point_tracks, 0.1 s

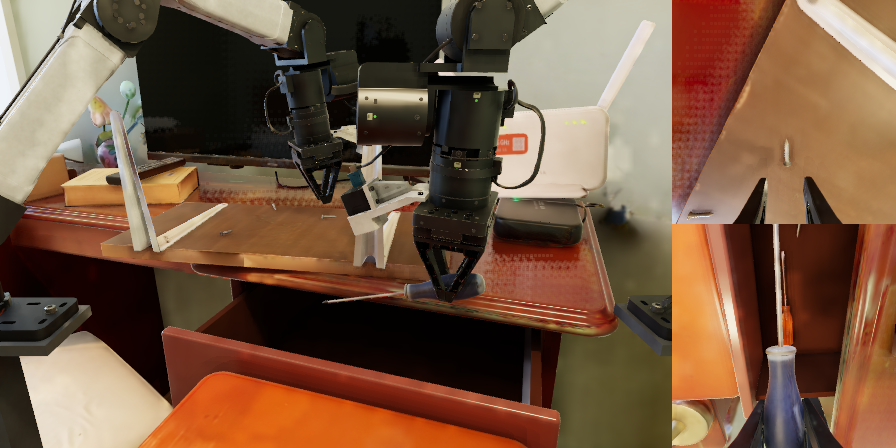R 115 61 482, -1 93 36, 40 -32 86, 27. L -21 -49 776, 15 93 35, 29 29 -91, 28. Camera 464, -2 -95 -31
0: (461.6, 168.7, 0.439)
1: (443.9, 293.9, 0.462)
2: (453.0, 274.0, 0.502)
10: (310.4, 120.7, 0.735)
11: (327.1, 197.4, 0.754)
12: (319.3, 190.6, 0.798)

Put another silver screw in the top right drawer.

0: (454.4, 172.4, 0.443)
1: (437.9, 289.5, 0.479)
2: (441.1, 280.8, 0.497)
10: (309.3, 117.3, 0.734)
11: (325.7, 194.4, 0.752)
12: (317.1, 187.7, 0.797)
